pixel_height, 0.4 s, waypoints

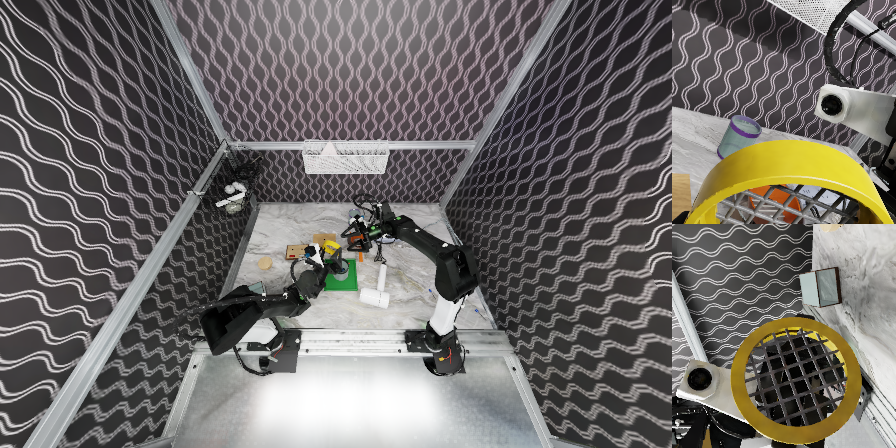R 39 658 435, -93 27 -23, 30 95 -6, 93. L -24 681 415, 39 -6 92, 81 -46 -37, 79. Camera 887, -1 78 63, 100 1 0

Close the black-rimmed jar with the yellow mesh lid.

R333248209499501500501 L331250206500500500490
